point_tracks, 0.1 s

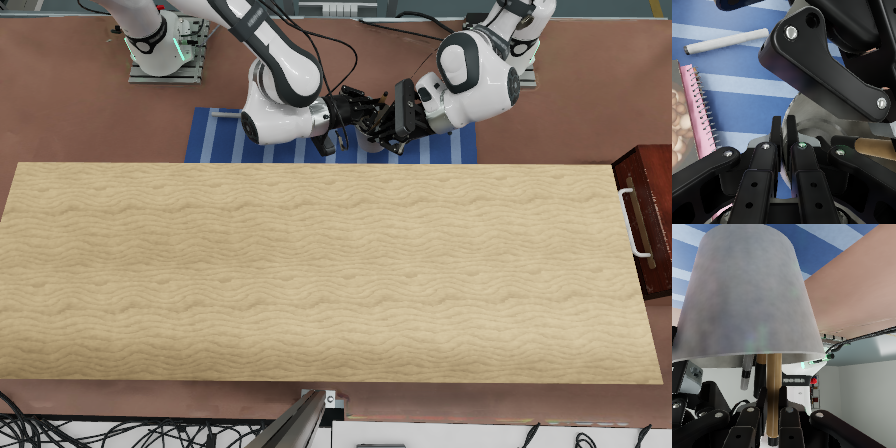R 106 -299 1003, 80 -29 52, -48 -83 28, 12. L 94 -218 1013, -71 13 69, 2 -98 20, 7. Camera 1034, -1 -32 -95
0: (340.0, 111.2, 0.941)
1: (381.7, 109.2, 0.999)
2: (375.1, 99.5, 1.008)
10: (413.4, 123.4, 0.929)
11: (373.4, 132.8, 1.015)
12: (373.4, 142.7, 1.010)

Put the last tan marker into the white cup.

0: (339.4, 110.5, 0.941)
1: (379.7, 106.9, 1.001)
2: (375.6, 100.9, 1.006)
10: (414.3, 122.3, 0.929)
11: (374.2, 132.9, 1.015)
12: (374.2, 140.4, 1.011)
